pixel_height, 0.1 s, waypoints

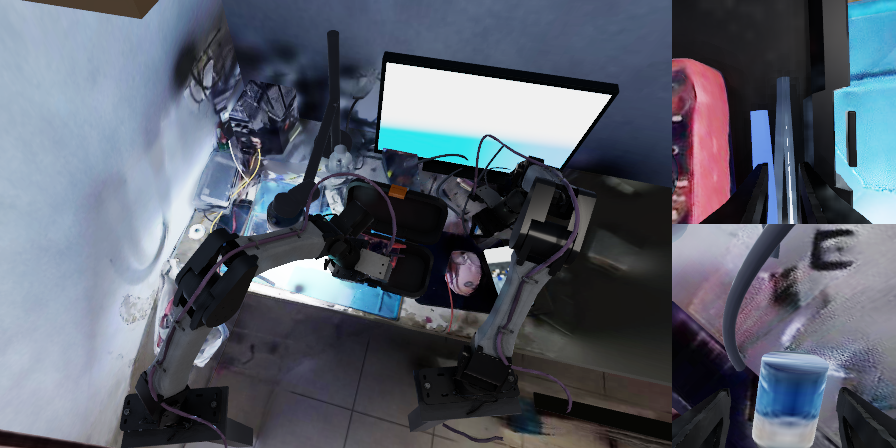R 370 914 543, -29 96 7, 84 21 50, 56. L 59 899 417, 46 89 1, -34 19 -92, 15. Camera 937, -1 85 53, 100 2 0

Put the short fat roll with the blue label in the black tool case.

R482230022500500500501 L366266062502499499499
